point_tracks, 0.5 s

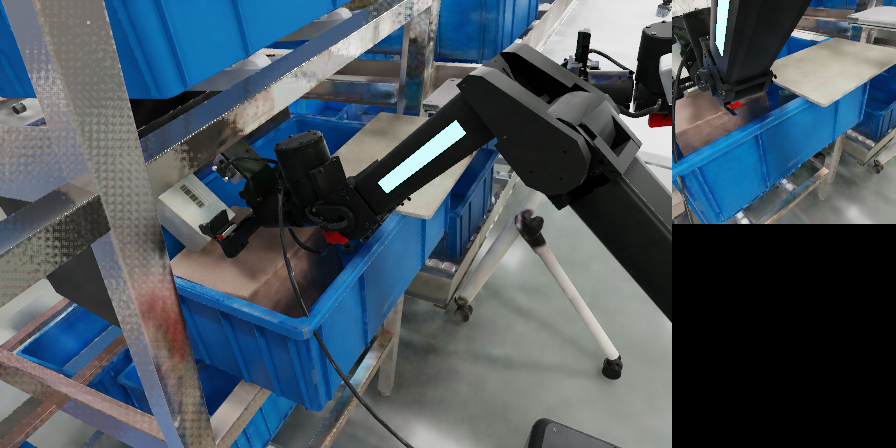R 277 -199 804, -92 -11 38, -13 -82 -56, 12. L -158 -17 777, -80 3 60, -49 55 -68, 86. Camera 610, 0 -78 -62
0: (611.7, 91.6, 0.759)
1: (521.4, 100.4, 0.813)
2: (522.7, 79.9, 0.795)
10: (288.3, 207.6, 0.705)
11: (201.9, 232.7, 0.741)
12: (248.1, 193.2, 0.814)

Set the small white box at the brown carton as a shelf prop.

0: (611.9, 91.6, 0.759)
1: (521.8, 96.7, 0.809)
2: (522.6, 83.8, 0.798)
10: (275.7, 204.3, 0.721)
11: (190.6, 230.8, 0.753)
12: (234.9, 190.9, 0.827)
